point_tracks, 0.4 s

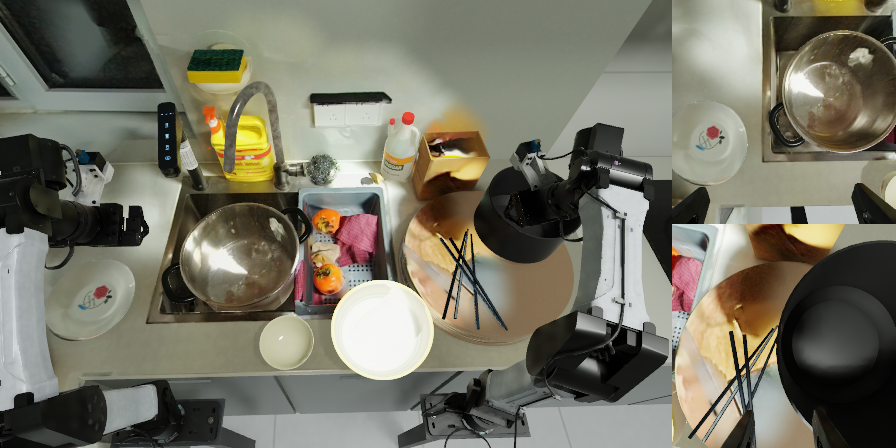R 360 -25 752, -13 13 98, 97 -20 15, 39. L -385 11 666, -3 12 99, 100 -2 3, 95. Camera 1059, 1 -54 -84
0: (561.1, 199.3, 0.634)
1: (504.6, 214.3, 0.748)
2: (531.3, 208.4, 0.757)
10: (70.5, 221.5, 0.547)
11: (149.4, 229.8, 0.667)
12: (83.0, 231.0, 0.664)

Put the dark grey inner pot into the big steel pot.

0: (556.2, 198.5, 0.650)
1: (499.8, 211.8, 0.762)
2: (524.1, 204.4, 0.773)
